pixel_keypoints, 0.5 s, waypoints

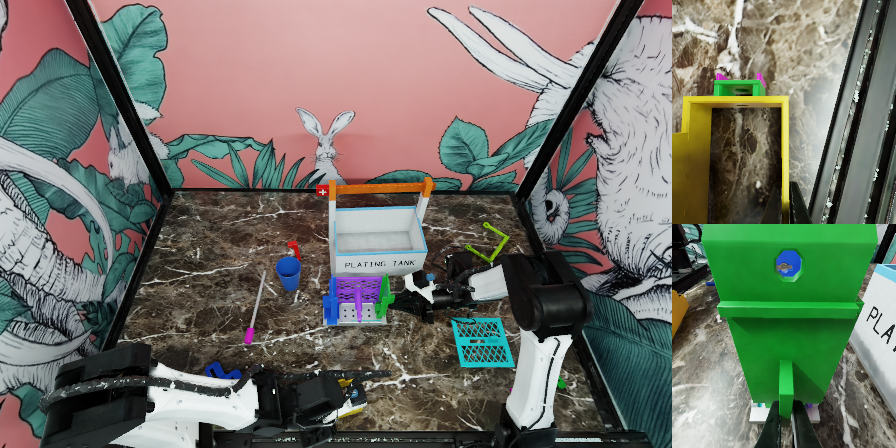R 141 196 931, -97 16 18, -1 -76 65, 7. L -10 404 792, 45 46 76, 28 74 -61, 4. Camera 887, 1 -64 -76

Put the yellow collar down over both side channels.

R607610500558624503557614497 L468774475500788480498774475
